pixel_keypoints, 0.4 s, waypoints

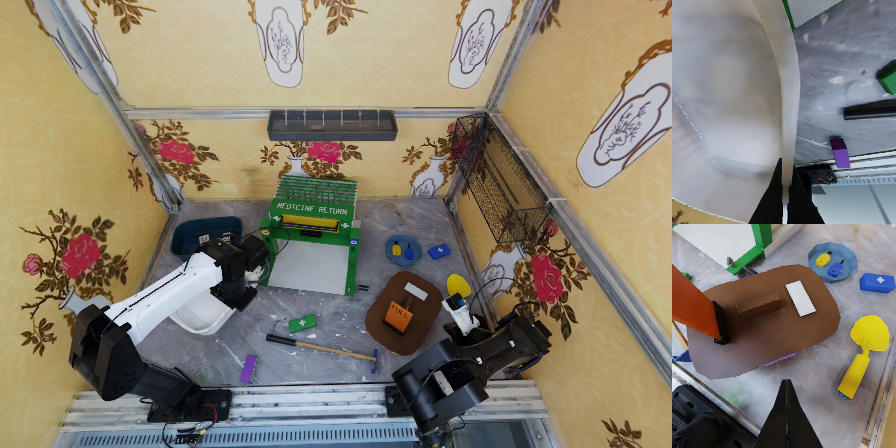R 300 280 778, -36 5 93, 84 -41 34, 0. L -276 216 799, -22 58 78, 84 52 -15, 4. Camera 895, 1 -64 -77

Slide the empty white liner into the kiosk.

R648677500 L423594467428617483426608486
